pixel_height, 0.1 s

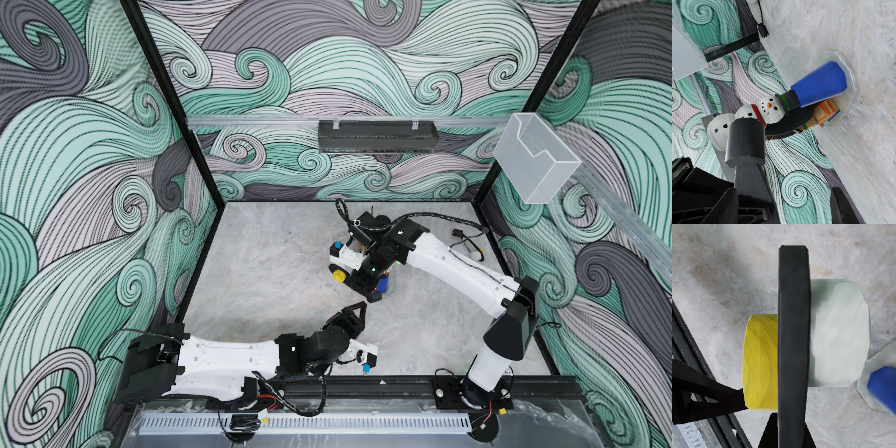R 56 673 364, -37 93 0, 47 19 86, 8. L 57 703 305, 54 29 79, -46 89 -1, 56. Camera 869, 0 75 66, 100 0 0

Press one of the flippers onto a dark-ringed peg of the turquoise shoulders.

R351285194500501505492 L359307179502501496499
